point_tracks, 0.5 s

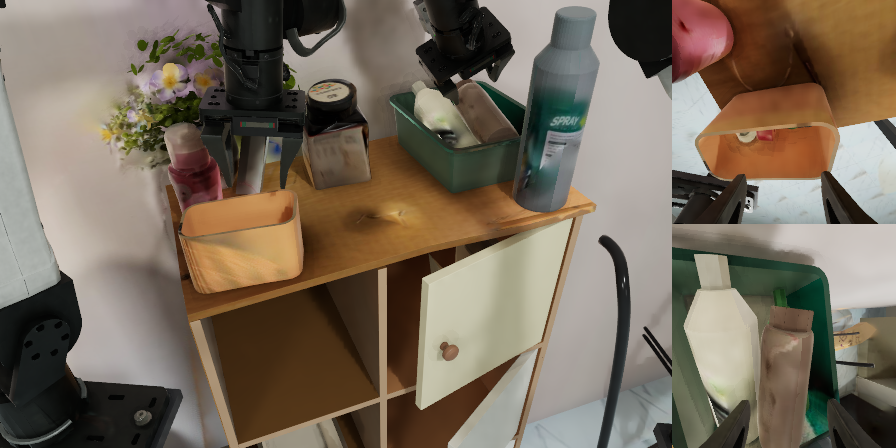R 188 -191 742, 37 39 85, 85 -51 -14, 55. L -87 -53 590, -6 84 54, 100 3 6, 53. Camera 428, -6 -80 -60
0: (456.8, 24.6, 0.641)
1: (448.3, 100.2, 0.748)
2: (496.7, 70.5, 0.737)
10: (253.5, 66.9, 0.525)
11: (289.9, 177.1, 0.593)
12: (222.7, 174.9, 0.588)

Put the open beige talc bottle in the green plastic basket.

0: (445.8, 13.3, 0.584)
1: (435.8, 88.0, 0.698)
2: (488.7, 57.9, 0.683)
10: (246.9, 30.7, 0.493)
11: (282.8, 154.1, 0.557)
12: (211.6, 150.1, 0.551)
